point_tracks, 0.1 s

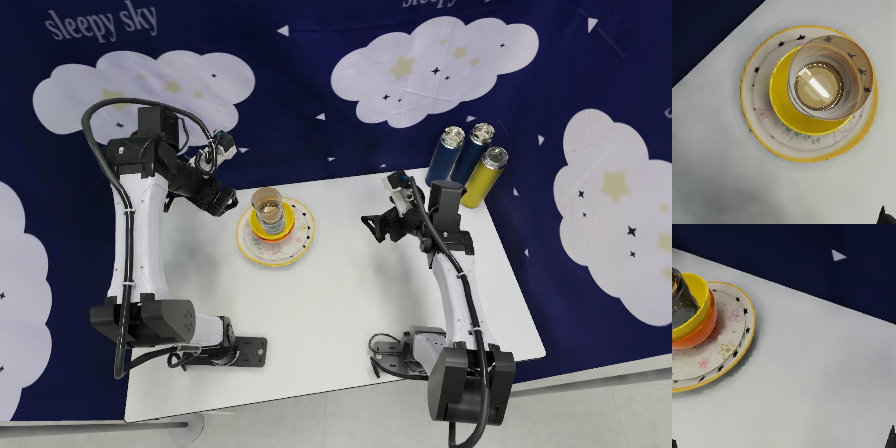R 103 -33 850, -61 -29 74, 76 -49 43, 92. L -255 -69 775, 24 12 96, 81 53 -26, 92. Camera 937, 0 -47 -88
0: (419.9, 224.7, 0.761)
1: (362.7, 221.4, 0.826)
2: (396.3, 199.0, 0.874)
10: (180.3, 178.2, 0.659)
11: (236.0, 205.1, 0.760)
12: (198.4, 178.7, 0.789)

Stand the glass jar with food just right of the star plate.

0: (405.4, 229.7, 0.800)
1: (347.8, 231.6, 0.840)
2: (373.5, 203.8, 0.900)
10: (188.8, 177.6, 0.669)
11: (242.6, 209.8, 0.762)
12: (212.9, 177.3, 0.800)
